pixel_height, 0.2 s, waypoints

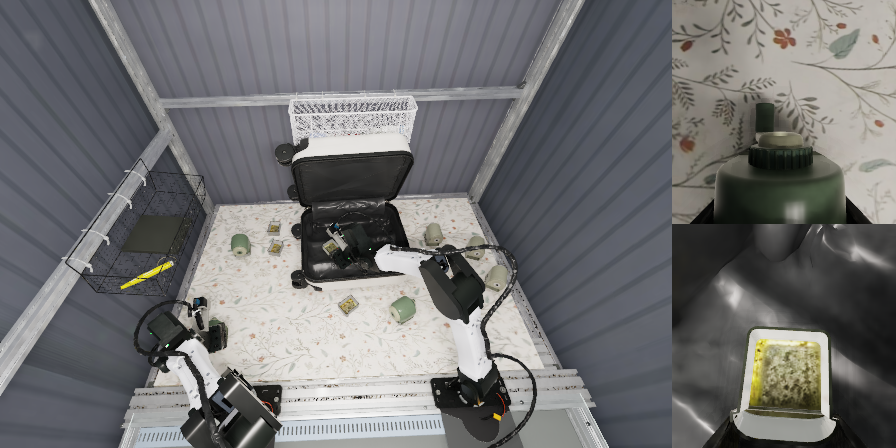R -9 823 562, -48 71 52, 75 2 66, 54. L -376 826 278, -9 87 49, 98 -1 19, 64. Camera 873, -1 76 65, 100 2 0

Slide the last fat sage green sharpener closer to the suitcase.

R337249083500501500492 L213333056500501501486
